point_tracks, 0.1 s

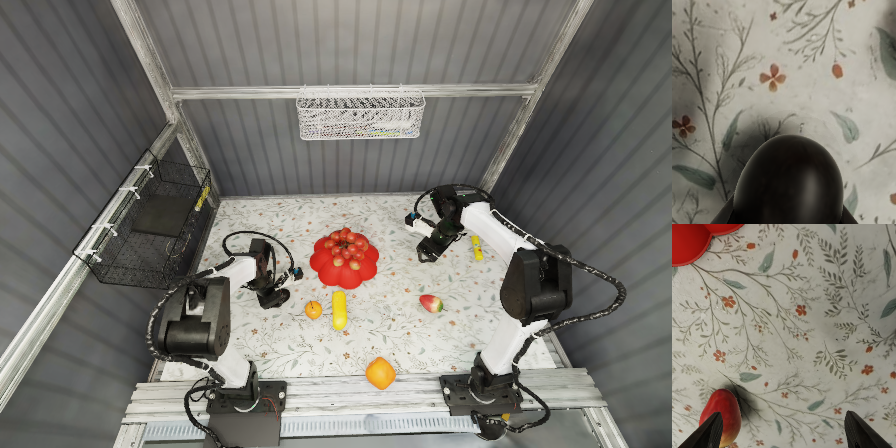R 293 87 882, -12 55 83, 68 -56 47, 78. L -194 240 899, 16 58 80, 44 69 -58, 44. Camera 860, -1 -65 -76
0: (445.3, 231.8, 0.782)
1: (420.1, 261.2, 0.859)
2: (436.3, 242.4, 0.905)
10: (262.0, 283.3, 0.803)
11: (279.2, 306.8, 0.881)
12: (272.9, 290.0, 0.918)

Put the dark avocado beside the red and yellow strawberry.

0: (445.3, 231.8, 0.782)
1: (420.1, 261.3, 0.859)
2: (436.4, 242.3, 0.905)
10: (261.2, 282.1, 0.797)
11: (278.2, 305.2, 0.876)
12: (272.5, 289.8, 0.911)
